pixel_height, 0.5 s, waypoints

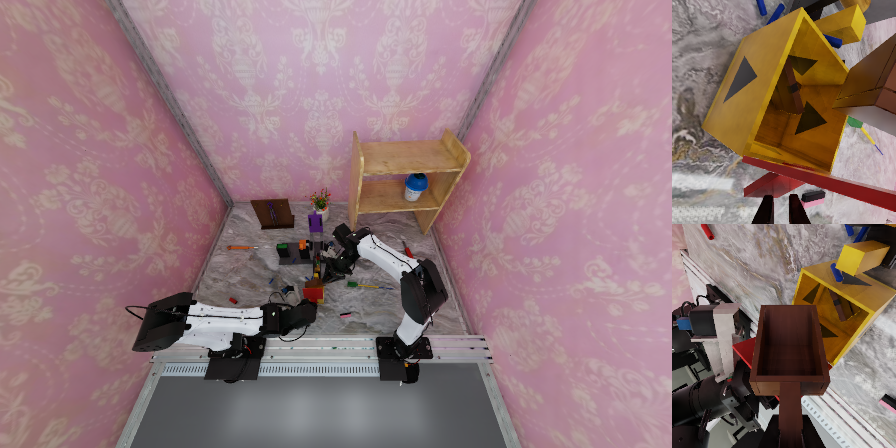R -34 738 310, -61 71 -35, 69 69 20, 12. L -84 834 244, 42 74 53, 67 -64 37, 11. Camera 898, 0 79 62, 100 0 0

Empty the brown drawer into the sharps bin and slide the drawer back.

R325278168460516503489 L314307064500500500499
